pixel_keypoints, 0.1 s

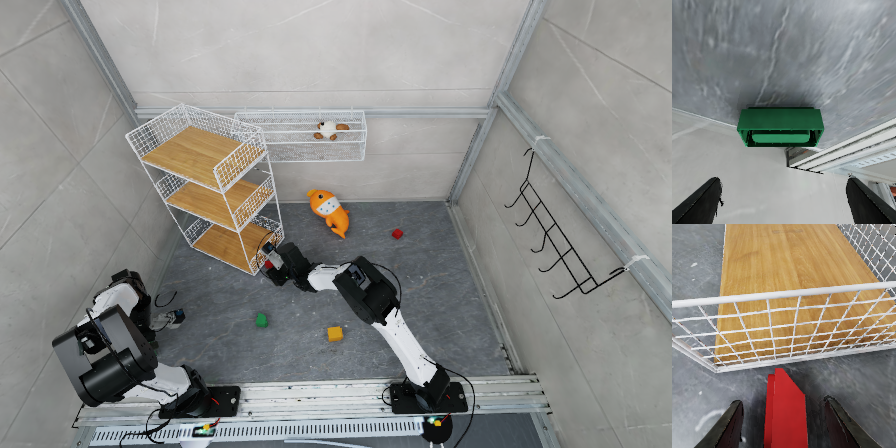R -228 153 1026, -69 0 73, 57 -63 53, 55. L -560 338 808, -36 77 52, 56 63 -54, 88. Camera 904, 0 -65 -76

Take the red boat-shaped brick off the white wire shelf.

R456571510431575511443556505 L303640500307703500300655500
